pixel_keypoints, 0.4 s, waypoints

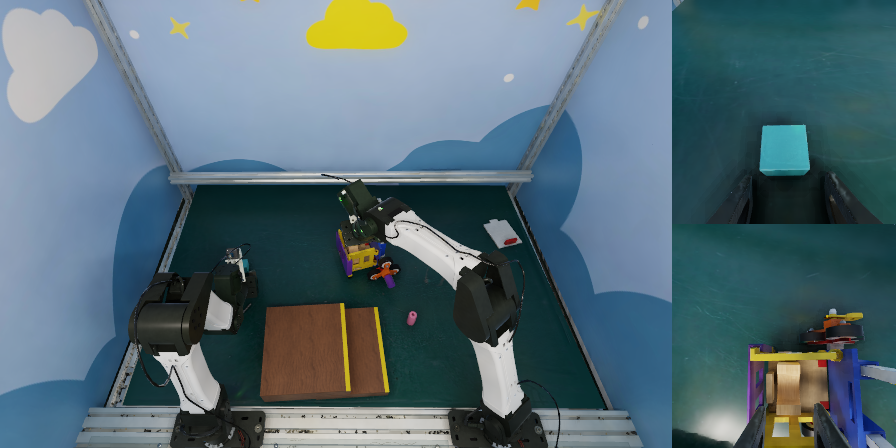R 53 27 933, -14 14 98, 96 -21 17, 36. L -272 148 1015, -8 -30 95, 99 -8 6, 50. Camera 892, -1 -63 -78

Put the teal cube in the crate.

R530506500512518501528513499 L399597511421564509394569509
